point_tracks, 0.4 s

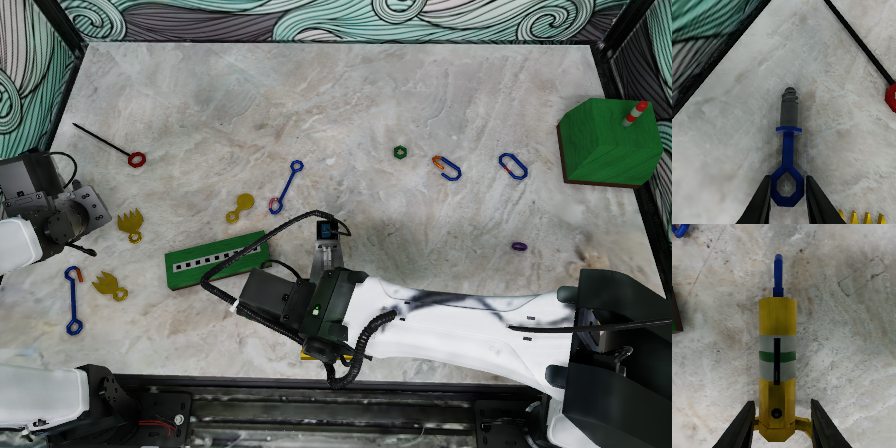R -6 105 659, 2 -3 100, 100 -2 -2, 39. L -442 -23 752, -31 -15 94, 86 -47 21, 25. Camera 698, -2 -42 -91
0: (329.8, 311.8, 0.539)
1: (313.0, 293.6, 0.659)
2: (351.7, 292.9, 0.658)
10: (62.4, 221.0, 0.640)
11: (94.5, 205.2, 0.757)
12: (69.2, 217.0, 0.748)

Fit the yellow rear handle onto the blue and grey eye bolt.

0: (372.1, 301.1, 0.491)
1: (351.1, 288.9, 0.613)
2: (392.0, 286.9, 0.609)
10: (67.7, 208.0, 0.620)
11: (104.8, 192.9, 0.736)
12: (93.1, 196.3, 0.735)
